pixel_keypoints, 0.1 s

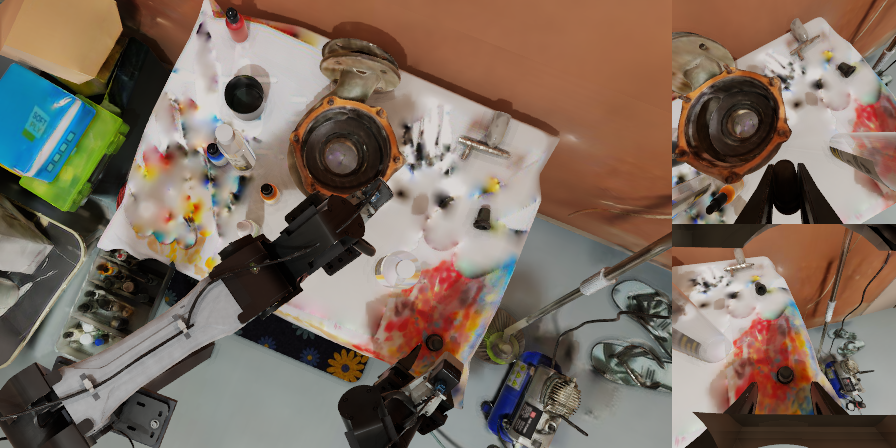R 145 211 871, 52 -55 65, 77 63 -7, 54. L 19 -15 826, 43 -34 84, 61 79 1, 23. Camera 972, 1 -10 -100

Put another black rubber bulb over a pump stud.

R559798500575683500613730500 L465511474520461460502431458
